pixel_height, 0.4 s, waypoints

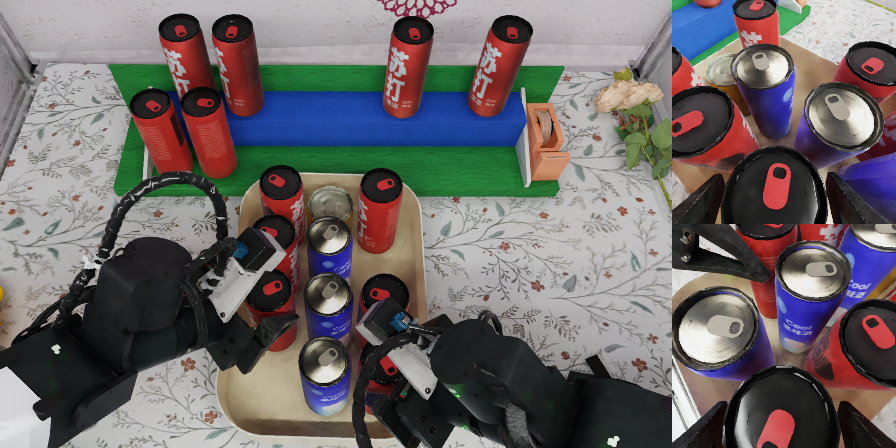R 64 575 162, -57 70 43, 61 0 80, 76. L -74 573 246, 63 58 51, 62 1 -78, 75. Camera 700, 1 86 52, 100 -1 0

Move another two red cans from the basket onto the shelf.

R385368124501499501501 L269298124499499500501
